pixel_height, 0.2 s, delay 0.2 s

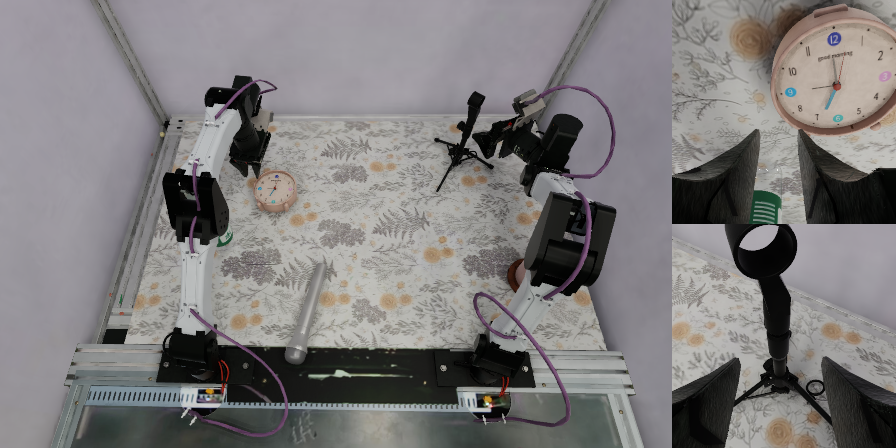R 352 751 703, -51 12 85, 86 -1 51, 59. L -236 846 659, 3 98 18, 97 1 -24, 27. Camera 945, -2 86 51, 100 2 0

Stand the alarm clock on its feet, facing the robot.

R487130193500500500501 L252174089499499499500
